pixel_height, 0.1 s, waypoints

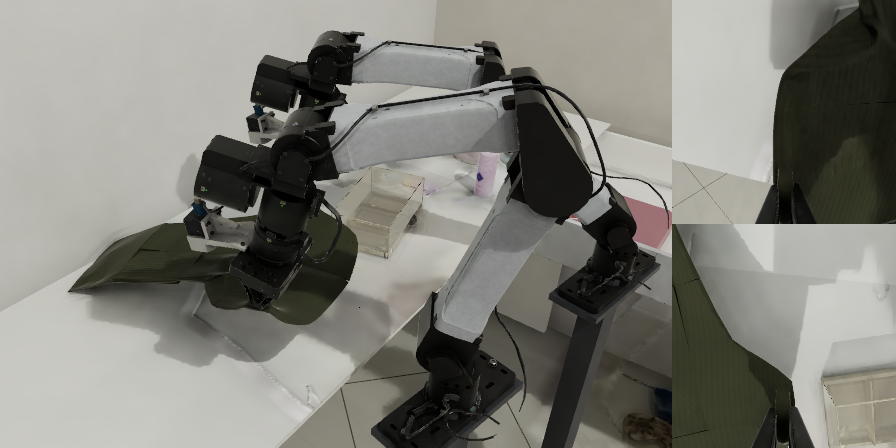R -66 548 926, -23 96 15, 55 0 83, 9. L -99 536 627, -26 96 14, 38 -3 92, 9. Camera 687, 0 56 83, 100 0 0

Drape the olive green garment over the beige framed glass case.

R296177154504502503491 L252295158498499505491
